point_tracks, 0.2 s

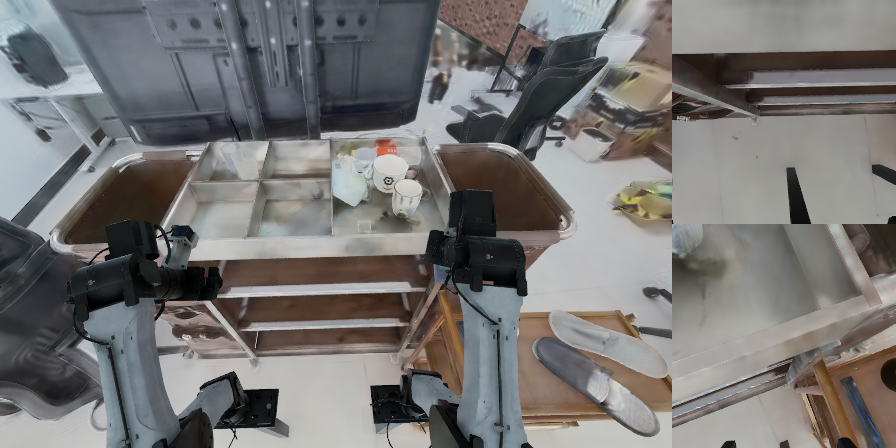R 247 57 595, 23 5 97, 95 22 -23, 46. L -310 134 599, 1 22 98, 100 -1 -1, 94. Camera 958, -2 -66 -75
0: (458.6, 252.3, 0.478)
1: (431.6, 245.9, 0.603)
2: (462.4, 253.0, 0.587)
10: (163.7, 283.4, 0.482)
11: (223.1, 283.2, 0.599)
12: (172.8, 283.7, 0.600)

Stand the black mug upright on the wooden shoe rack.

0: (468.5, 259.4, 0.482)
1: (451.9, 253.4, 0.600)
2: (461.5, 256.0, 0.595)
10: (163.7, 283.3, 0.482)
11: (223.3, 283.2, 0.599)
12: (172.7, 283.8, 0.599)
